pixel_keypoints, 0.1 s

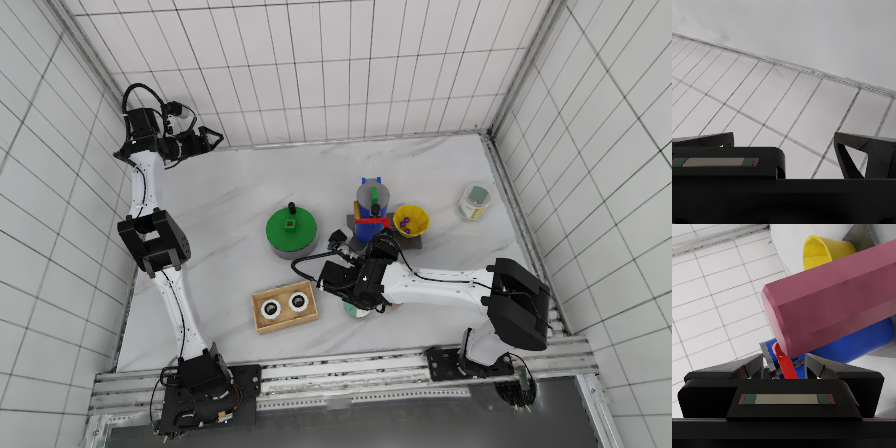R 112 31 844, 31 -65 70, -35 60 72, 40. L -365 -238 1023, 53 -32 78, -81 8 58, 95. Camera 933, -2 -50 -86

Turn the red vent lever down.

R534570505551505510540524503 L337386500362383502388369497
